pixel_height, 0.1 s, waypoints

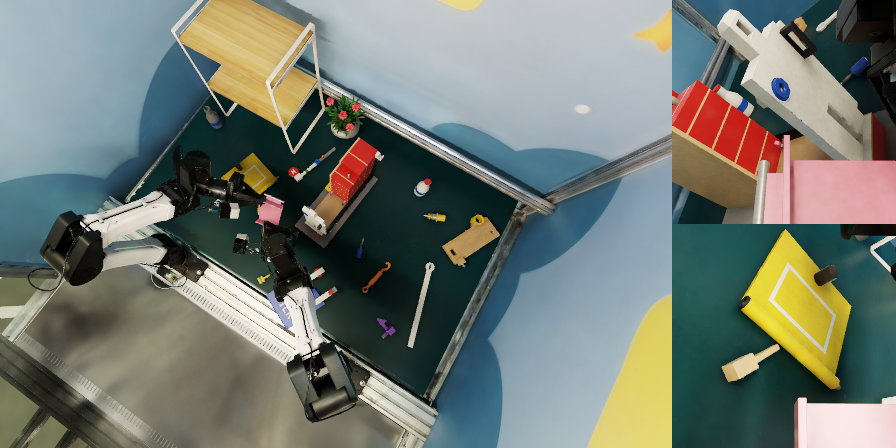R -199 890 180, -47 53 71, 29 -67 69, 15. L -207 838 248, 95 21 -21, -30 67 -68, 3. Camera 1007, 1 98 21, 100 -1 0

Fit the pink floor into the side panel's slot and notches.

R271236147501501501501 L261200170501499499497
